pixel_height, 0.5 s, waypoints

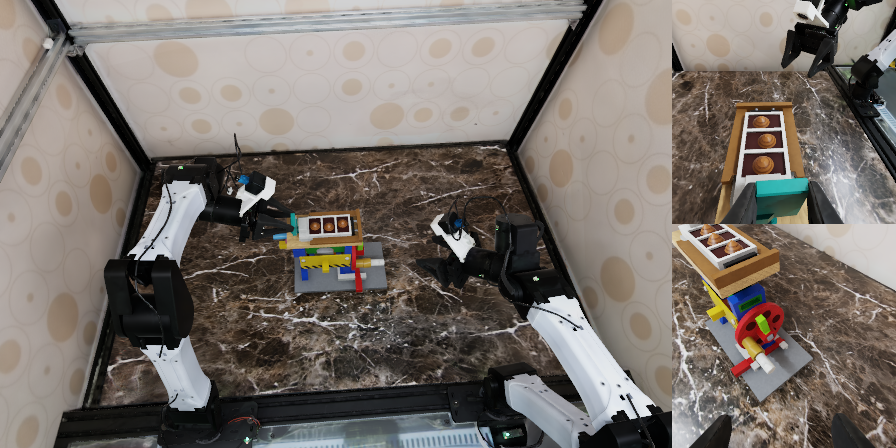R 197 727 400, -69 51 51, 60 0 80, 61. L -100 673 442, 96 26 -3, -1 -5 -100, 33. Camera 927, 0 84 54, 100 0 0

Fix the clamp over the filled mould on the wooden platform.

R430251200500500500501 L288223244493503500467
